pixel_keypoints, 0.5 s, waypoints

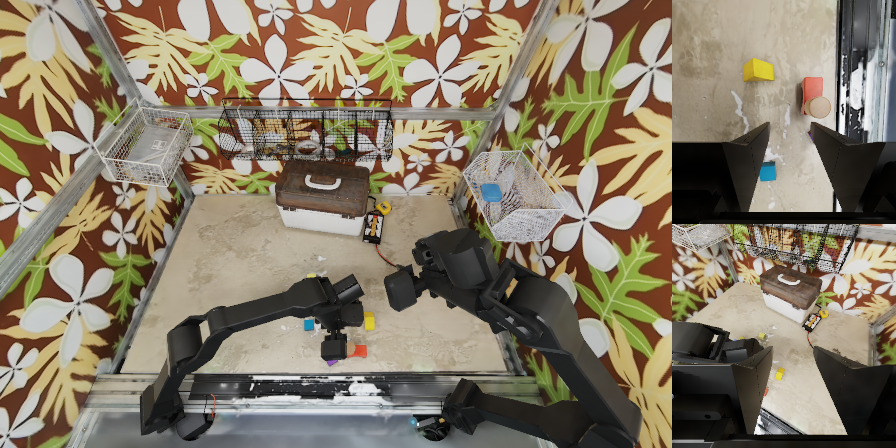R 151 81 568, -34 -15 93, 90 -33 28, 47. L 15 295 786, 29 60 74, 0 78 -63, 47. Camera 881, 0 -63 -78

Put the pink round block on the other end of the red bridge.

R617591500561568502587552499 L478610580491649576492621566
